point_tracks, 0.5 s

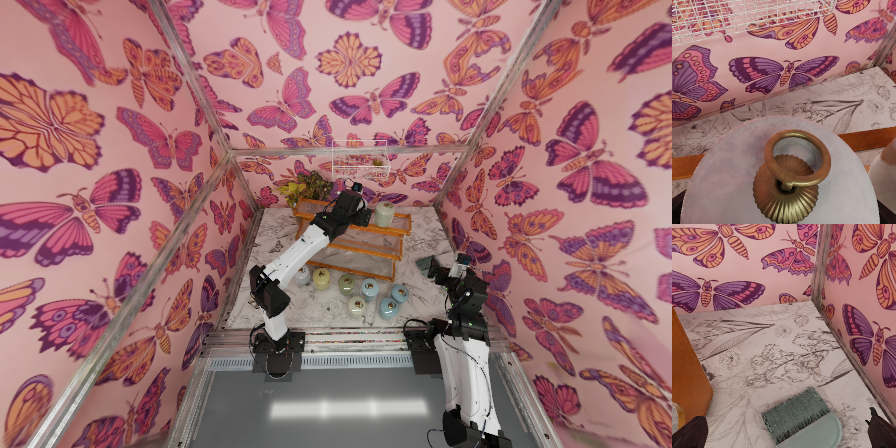R 427 152 730, 19 -57 80, 98 15 -13, 94. L 83 -59 761, 36 -29 89, 91 31 -27, 93. Camera 893, -1 -63 -77
0: (455.8, 289.3, 0.634)
1: (430.7, 260.5, 0.737)
2: (461.9, 265.7, 0.722)
10: (347.3, 217.1, 0.654)
11: (369.9, 213.7, 0.745)
12: (343.6, 205.6, 0.776)

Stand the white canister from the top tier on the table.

0: (456.0, 289.3, 0.634)
1: (430.7, 260.6, 0.737)
2: (461.9, 265.7, 0.722)
10: (348.6, 215.3, 0.659)
11: (366.9, 211.2, 0.754)
12: (348.8, 205.3, 0.776)
